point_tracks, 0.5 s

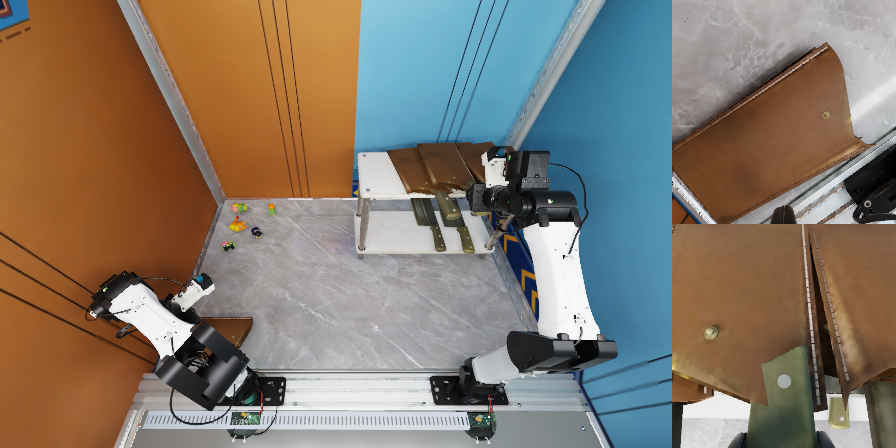R 367 -77 723, -1 -19 98, 100 -2 0, 35. L -372 257 734, 22 44 87, 80 43 -43, 0. Camera 891, -1 -64 -77
0: (503.2, 199.3, 0.605)
1: (465.3, 194.7, 0.723)
2: (486.1, 194.4, 0.723)
10: (161.5, 313.3, 0.630)
11: (198.6, 322.7, 0.730)
12: (194.3, 318.4, 0.738)

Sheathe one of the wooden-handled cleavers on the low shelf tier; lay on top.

0: (498.9, 201.8, 0.619)
1: (468.2, 199.9, 0.738)
2: (475.6, 199.7, 0.739)
10: (161.7, 313.3, 0.630)
11: (198.7, 322.7, 0.730)
12: (194.3, 318.4, 0.738)
